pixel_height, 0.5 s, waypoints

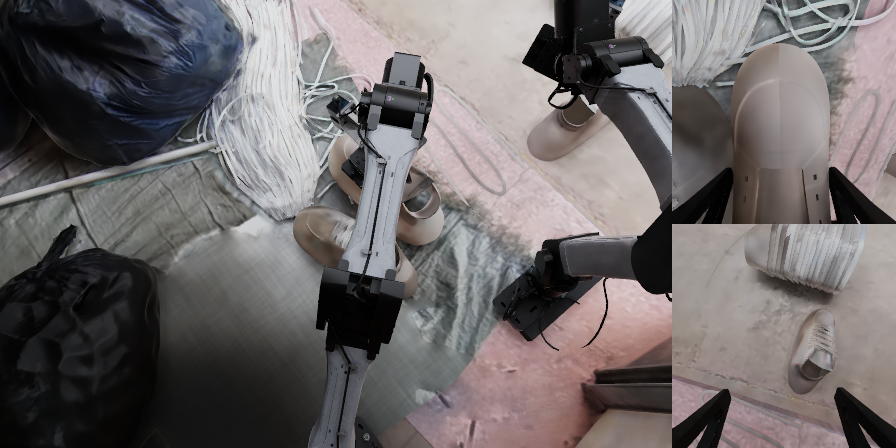R 391 738 518, 35 75 56, 85 0 -53, 94. L 76 810 365, -2 99 15, 71 -9 70, 82. Camera 933, 0 95 30, 100 0 0

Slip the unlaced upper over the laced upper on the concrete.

R572062196500500500501 L381158145506500499494
